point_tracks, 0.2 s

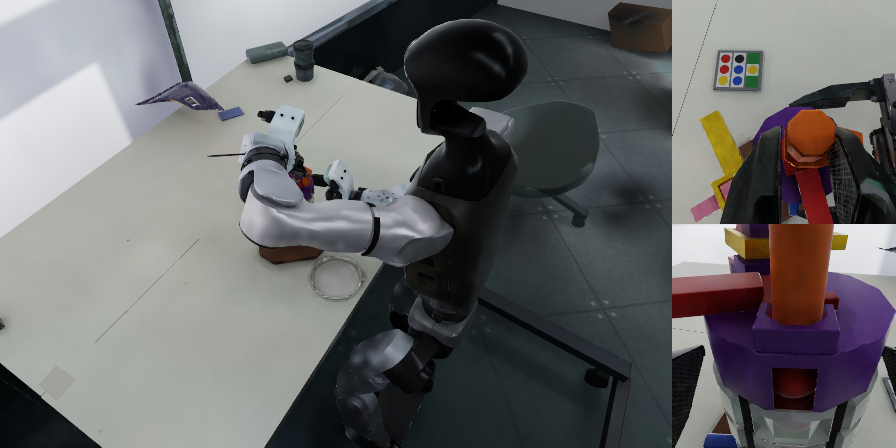R -74 -61 918, -96 -17 24, 29 -72 63, 83. L -76 -121 854, 22 -5 97, 94 28 -20, 19. Camera 825, 0 -64 -77
0: (356.5, 203.7, 0.889)
1: (291.1, 212.0, 0.885)
2: (308.2, 177.8, 0.950)
10: (273.6, 154.6, 0.737)
11: (305.4, 163.4, 0.850)
12: (286.6, 158.1, 0.857)

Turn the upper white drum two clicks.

0: (356.4, 205.0, 0.892)
1: (291.2, 214.0, 0.889)
2: (308.4, 179.3, 0.954)
10: (273.5, 154.6, 0.737)
11: (302.4, 162.5, 0.851)
12: (289.4, 158.8, 0.856)
